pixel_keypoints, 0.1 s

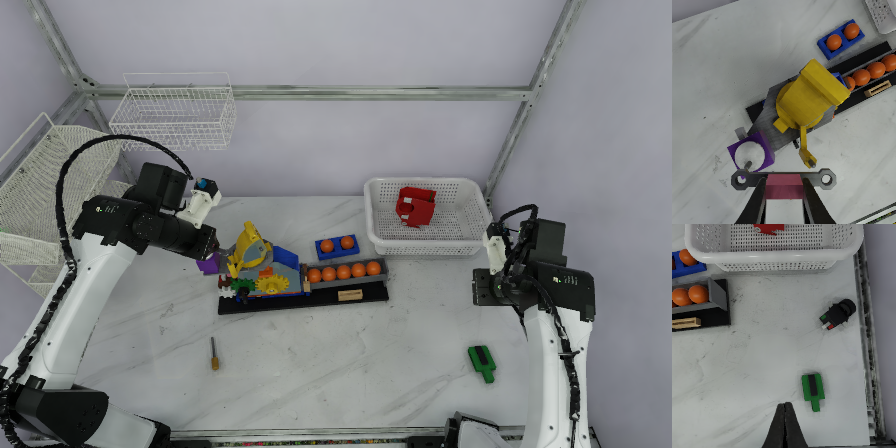R 292 124 719, -2 17 99, 100 1 2, 0. L -259 41 742, 18 21 96, 94 26 -24, 23. Camera 891, 1 -65 -76

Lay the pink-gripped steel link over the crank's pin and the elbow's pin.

R677594500641593500651594500 L339514504378532507370528500
